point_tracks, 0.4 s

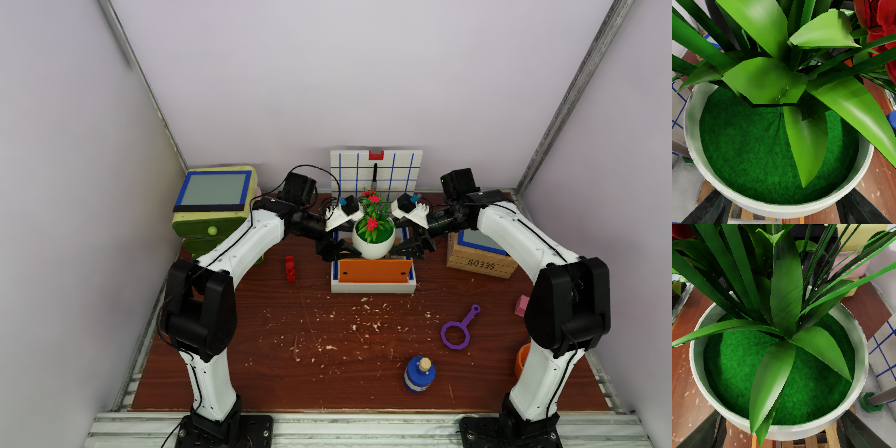R 136 33 827, -86 31 41, 3 -76 65, 75. L 43 40 827, 85 30 42, 6 75 -66, 72. Camera 883, -1 -63 -78
0: (441.9, 222.2, 0.778)
1: (394.2, 254.0, 0.797)
2: (391.3, 223.0, 0.858)
10: (309.7, 225.6, 0.776)
11: (356.0, 256.3, 0.797)
12: (352.4, 226.3, 0.857)

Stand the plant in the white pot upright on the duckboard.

0: (439.8, 207.3, 0.800)
1: (393.2, 238.1, 0.816)
2: (389.8, 208.6, 0.876)
10: (315.3, 206.9, 0.807)
11: (360.2, 237.1, 0.821)
12: (358.7, 208.4, 0.879)
